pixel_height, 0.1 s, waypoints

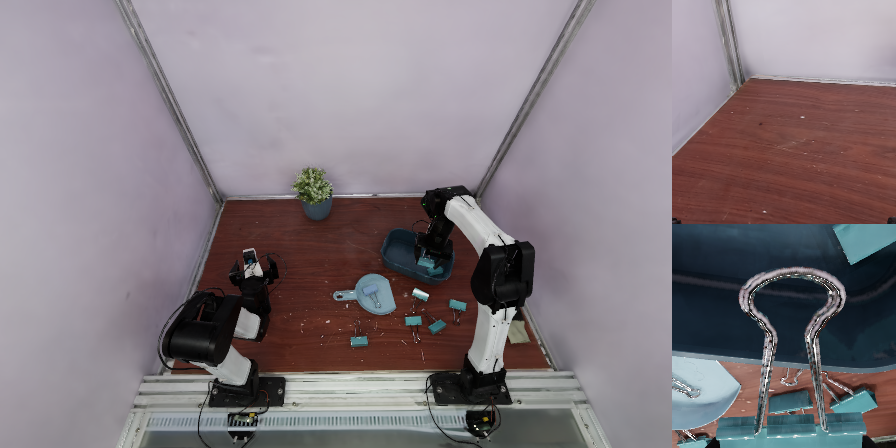R 277 744 454, -10 97 -22, 95 2 -32, 50. L -283 755 473, -33 12 94, 94 9 32, 87. Camera 874, -1 77 64, 100 1 0

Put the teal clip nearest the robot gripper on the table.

R426262133502500500495 L253261119
